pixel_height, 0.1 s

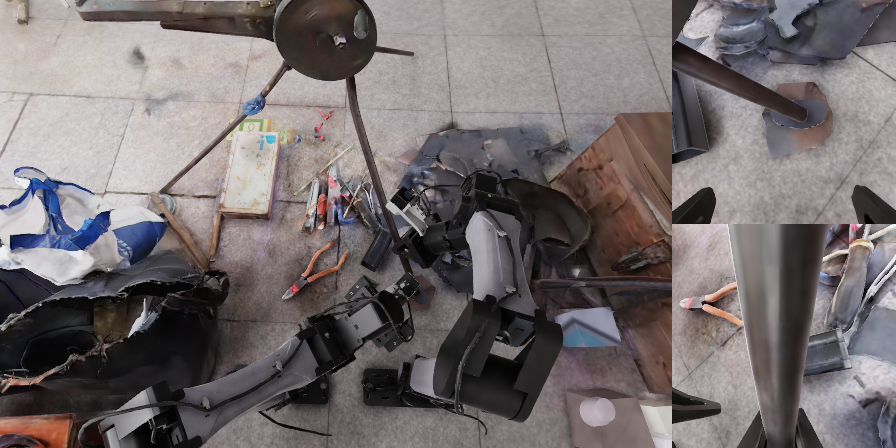R 134 717 250, -58 80 13, 62 33 72, 17. L 114 753 138, 53 73 43, 64 -1 -77, 92. Camera 823, 0 92 39, 100 0 0

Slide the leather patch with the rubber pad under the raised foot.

R399244119505502507483 L382309051496500507501
